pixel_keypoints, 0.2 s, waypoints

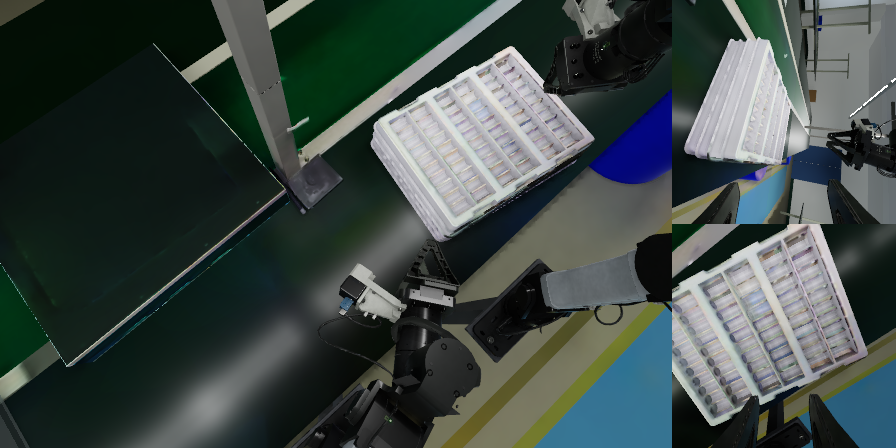R 343 -212 549, 0 -1 100, 99 -12 0, 38. L 132 49 537, 19 -84 50, 6 -50 -86, 64. Camera 733, 0 -26 -96

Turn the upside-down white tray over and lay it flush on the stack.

R825238420733276437777282432 L582670500596529496581567503
